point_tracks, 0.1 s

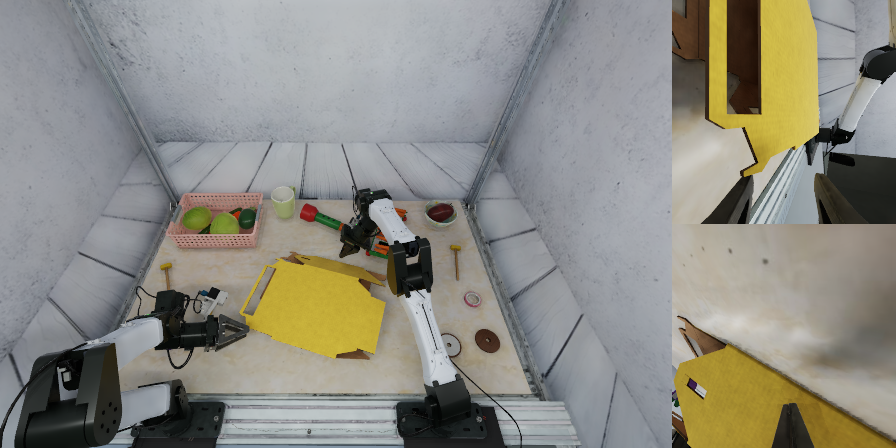R 20 99 1036, -55 68 49, 84 47 28, 0. L -234 272 794, 91 8 41, 39 -52 -76, 45. Camera 875, 1 -66 -75
0: (363.6, 229.7, 0.977)
1: (339.5, 252.7, 1.033)
2: (344.6, 255.4, 1.039)
10: (190.8, 335.0, 0.746)
11: (245.2, 328.6, 0.770)
12: (241.0, 335.2, 0.819)

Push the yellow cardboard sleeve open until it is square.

0: (361.7, 232.4, 0.972)
1: (337.4, 254.6, 1.031)
2: (342.5, 257.2, 1.037)
10: (202.7, 329.7, 0.755)
11: (256.1, 322.5, 0.781)
12: (251.1, 329.4, 0.831)
